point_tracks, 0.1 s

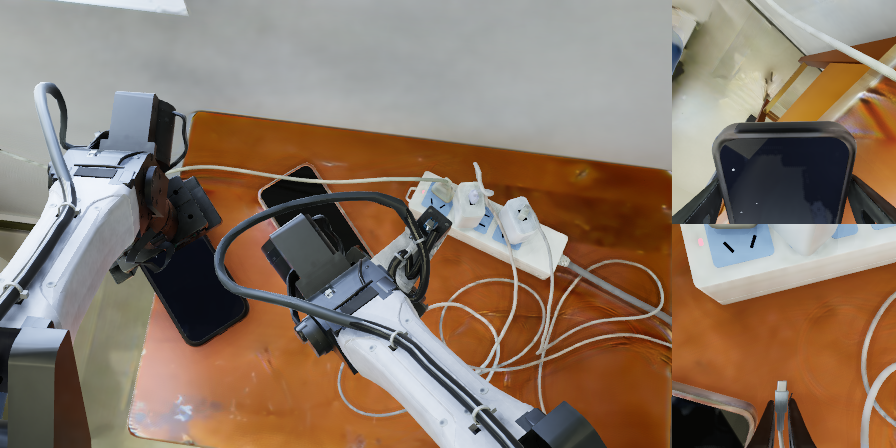R 66 69 846, 34 -10 94, 75 63 -21, 8. L -198 18 858, -4 21 98, 84 -52 15, 85. Camera 846, 0 -28 -96
0: (361.1, 305.4, 0.734)
1: (383.9, 276.4, 0.849)
2: (402.6, 292.3, 0.843)
10: (144.4, 217.6, 0.740)
11: (205.1, 216.5, 0.865)
12: (126.4, 263.2, 0.850)

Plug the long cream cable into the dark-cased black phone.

0: (361.1, 303.2, 0.724)
1: (386.6, 276.1, 0.838)
2: (400.0, 287.5, 0.834)
10: (144.5, 217.4, 0.740)
11: (189.8, 225.6, 0.862)
12: (142.3, 253.8, 0.853)
